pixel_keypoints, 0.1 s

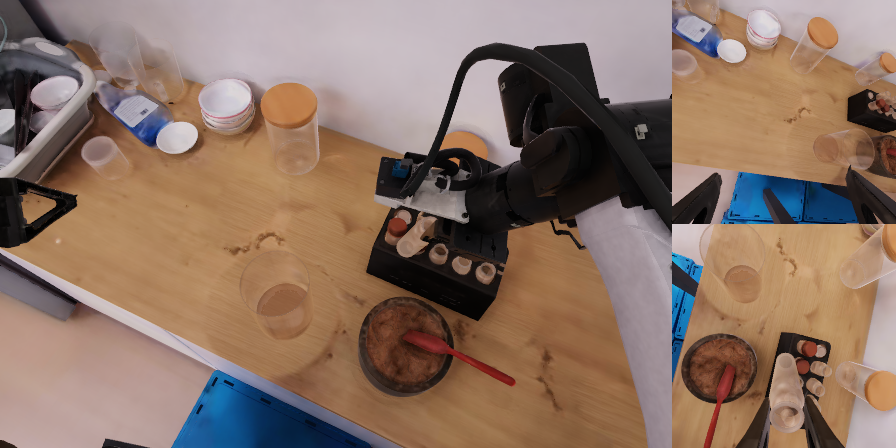R 112 2 485, -39 20 90, 19 -94 29, 24. L -337 -25 461, 38 -18 91, 92 5 -38, 92. Camera 703, 0 -48 -88

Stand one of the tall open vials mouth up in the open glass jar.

R645474462567534470567491461 L100493500
